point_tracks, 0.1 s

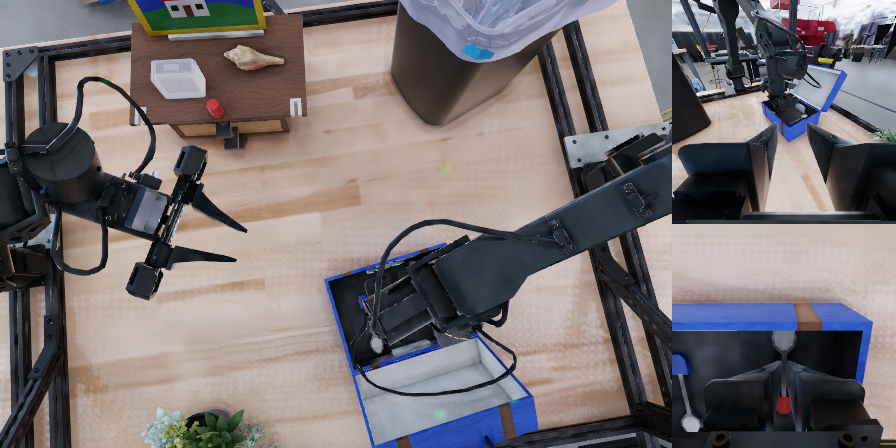R 130 94 661, -1 19 98, 96 -28 6, 4. L -126 22 519, 91 34 24, -31 94 -15, 33. Camera 697, 0 -18 -98
0: (440.2, 280.8, 0.543)
1: (413.6, 287.4, 0.660)
2: (428.3, 283.0, 0.661)
10: (129.9, 207.7, 0.491)
11: (223.9, 263.4, 0.515)
12: (239.2, 222.1, 0.523)

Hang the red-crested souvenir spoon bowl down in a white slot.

0: (441.7, 280.1, 0.534)
1: (415.7, 286.6, 0.651)
2: (428.2, 282.8, 0.653)
10: (129.9, 207.6, 0.491)
11: (224.0, 263.2, 0.515)
12: (239.2, 222.1, 0.523)
